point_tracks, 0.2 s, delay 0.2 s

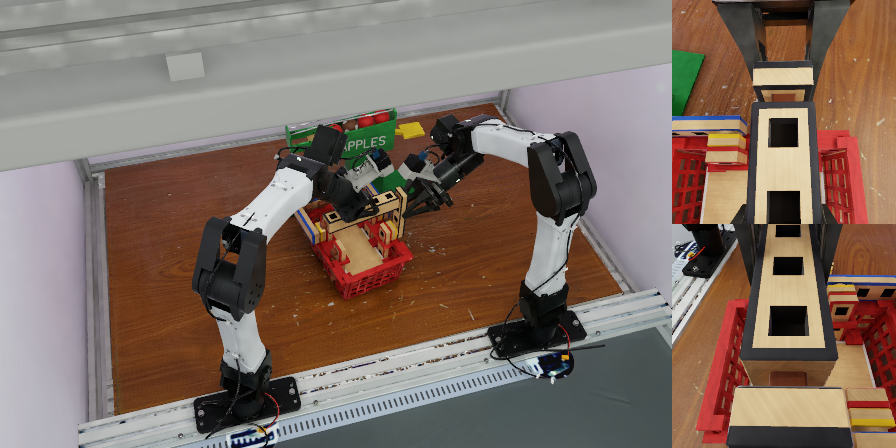R 145 -34 1376, -78 62 11, -44 -66 61, 31. L 69 -38 1315, 63 24 74, 45 67 -59, 31. Camera 1164, 1 -67 -74
0: (448.8, 173.0, 1.363)
1: (410.0, 216.0, 1.361)
2: (398.1, 200.6, 1.392)
10: (332.6, 188.9, 1.226)
11: (375.7, 213.6, 1.300)
12: (363.6, 197.2, 1.330)

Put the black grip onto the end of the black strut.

0: (445.1, 174.2, 1.357)
1: (402.7, 212.8, 1.360)
2: (397.8, 206.8, 1.372)
10: (338.9, 183.7, 1.225)
11: (383.8, 206.3, 1.296)
12: (373.0, 190.2, 1.325)
